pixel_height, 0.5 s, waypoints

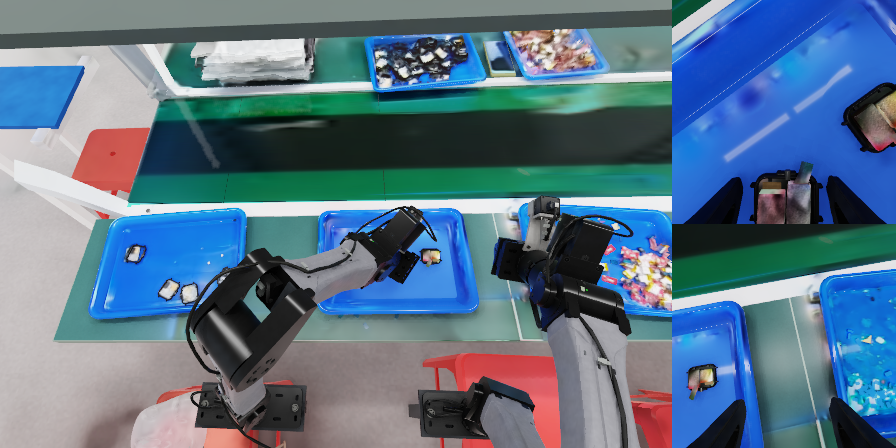R 313 631 260, 12 78 62, 98 1 -19, 62. L 100 752 305, 29 88 39, 80 0 -60, 62. Camera 772, -4 89 46, 100 4 0

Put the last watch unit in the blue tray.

R516251141500499500501 L383252099494500505501
